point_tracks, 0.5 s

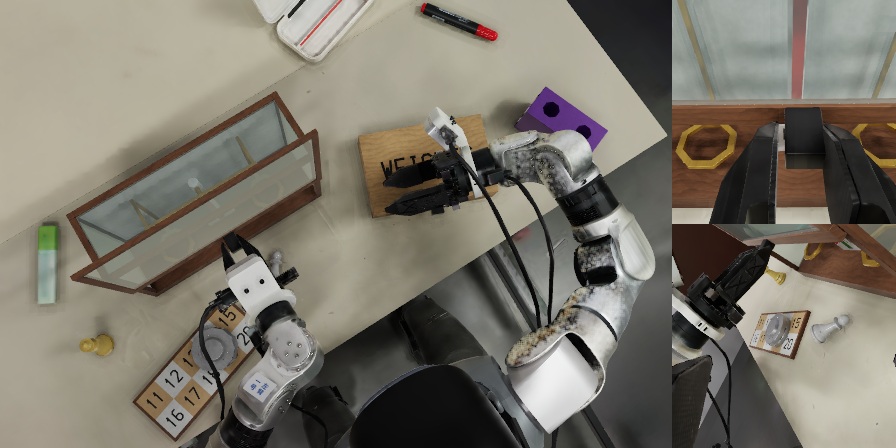R 75 -36 829, -95 28 17, 4 -42 91, 78. L -131 28 829, -51 -73 45, 85 -52 13, 16. Camera 952, 0 -18 -98
0: (485.6, 169.1, 0.809)
1: (395.9, 211.5, 0.784)
2: (392.5, 182.5, 0.873)
10: (278.6, 319.7, 0.776)
11: (246.9, 238.3, 0.832)
12: (222.5, 252.9, 0.827)

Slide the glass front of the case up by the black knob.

0: (485.2, 168.3, 0.808)
1: (395.6, 210.7, 0.782)
2: (391.7, 181.4, 0.872)
10: (274.9, 318.2, 0.736)
11: (234.3, 232.2, 0.781)
12: (220.1, 240.8, 0.779)
